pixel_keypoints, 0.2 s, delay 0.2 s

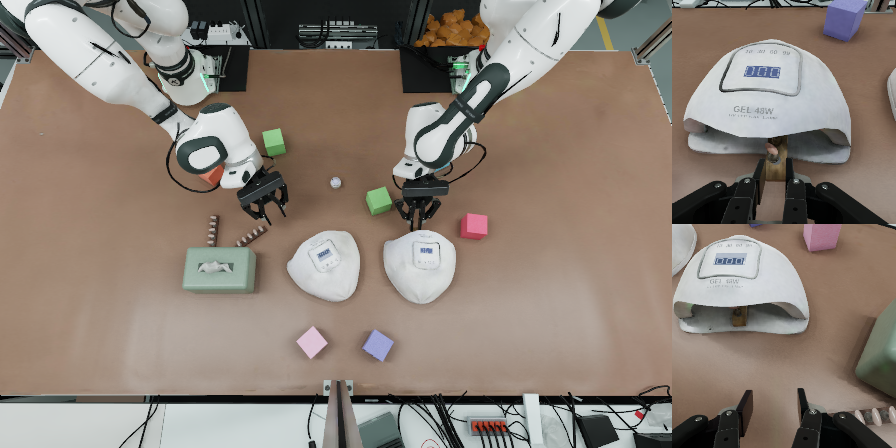R -177 -19 1044, 30 72 63, -84 51 -17, 46. L 239 8 1065, 3 89 45, -100 2 1, 22. Camera 1065, 0 -32 -95

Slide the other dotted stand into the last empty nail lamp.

R401440478432480478409499477 L582470505574523508581523509
